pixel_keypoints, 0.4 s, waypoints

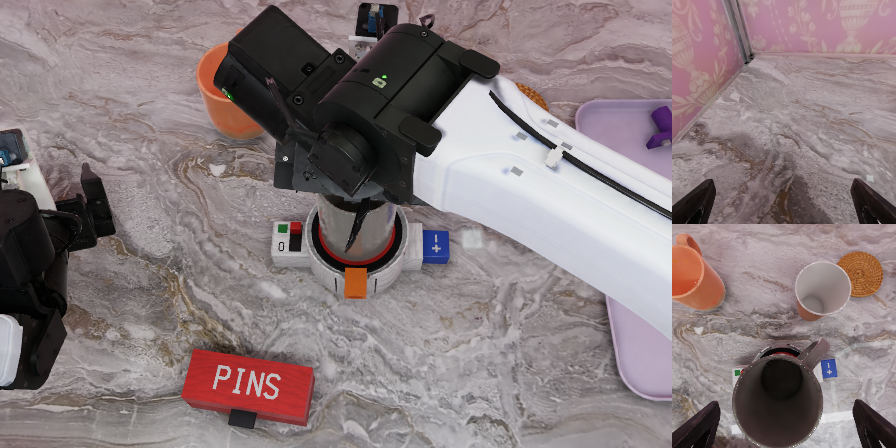R 27 -59 603, 9 -8 99, 99 11 -8, 94. L -326 -45 750, -27 -64 72, 96 -20 19, 94. Camera 723, -2 -45 -89

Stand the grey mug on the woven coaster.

R505438543459433537580452532
